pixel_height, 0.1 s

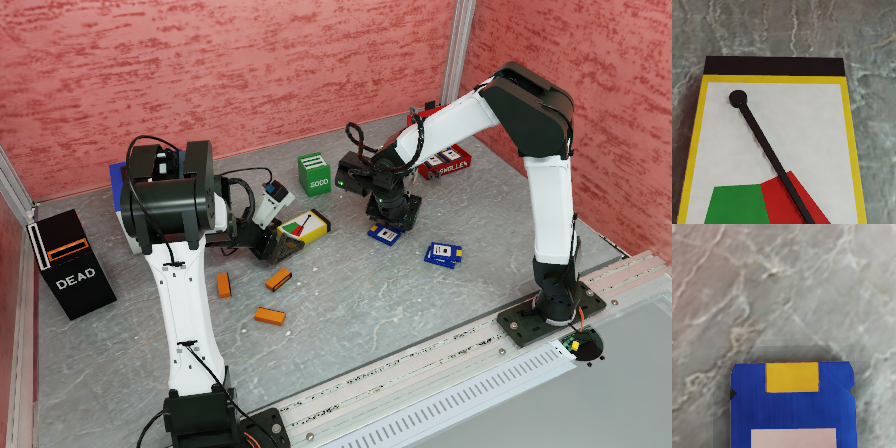R 128 679 768, 21 85 48, 91 1 -41, 50. L -109 676 719, 68 53 52, 61 0 -80, 84. Camera 701, -1 67 74, 100 1 0

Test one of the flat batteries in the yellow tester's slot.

R398223016498498500499 L285236021499497501499
